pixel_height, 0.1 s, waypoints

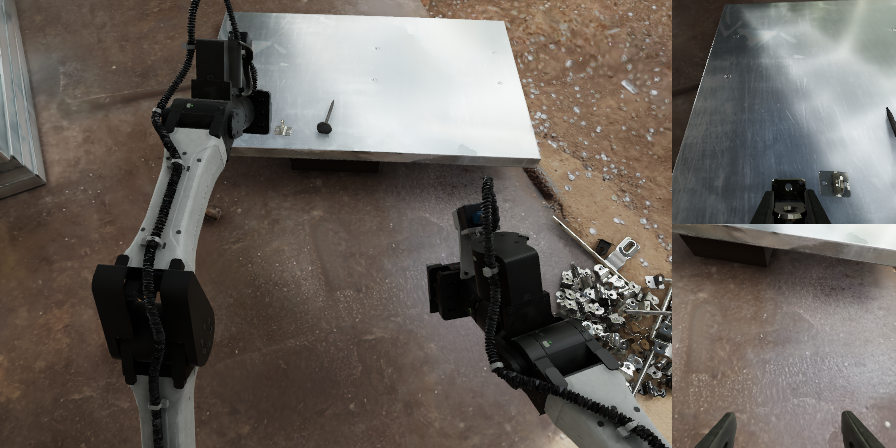R 173 656 258, -12 72 68, 98 0 18, 70. L -145 654 545, 7 71 70, 100 -1 -9, 20. Camera 813, 0 90 44, 100 0 0

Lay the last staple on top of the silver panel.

R456267156500501499501 L250117121497501502495
